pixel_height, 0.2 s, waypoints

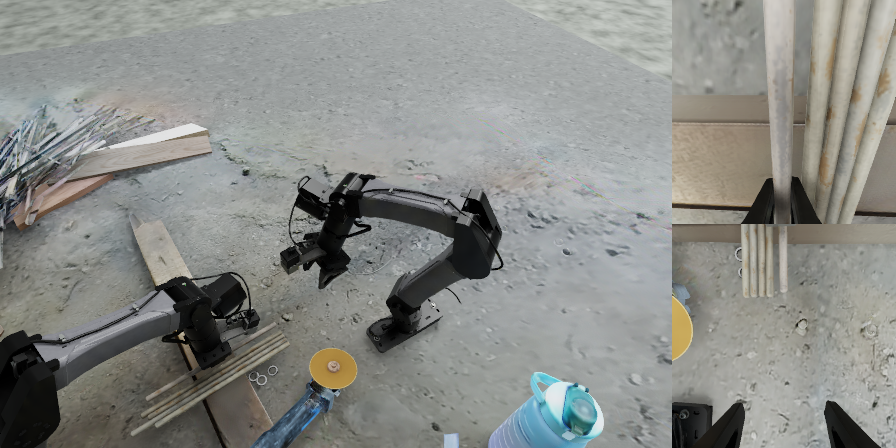R -49 725 493, -36 90 -24, -57 -1 82, 60. L -269 819 336, -3 100 -1, 58 1 -81, 13. Camera 902, 0 74 67, 100 0 0

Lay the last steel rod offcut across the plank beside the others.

R315275177500500500501 L217359075501500499487
